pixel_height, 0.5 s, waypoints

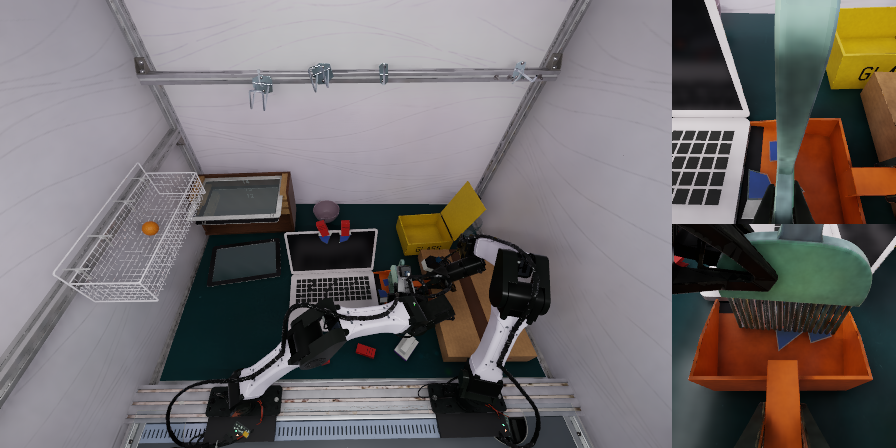R 290 820 456, -80 60 -4, -6 -1 100, 21. L 196 789 430, -6 51 86, 100 3 5, 11. Camera 890, 0 75 66, 100 0 0

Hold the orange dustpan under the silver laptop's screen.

R423284070500500500479 L393280151496501504489
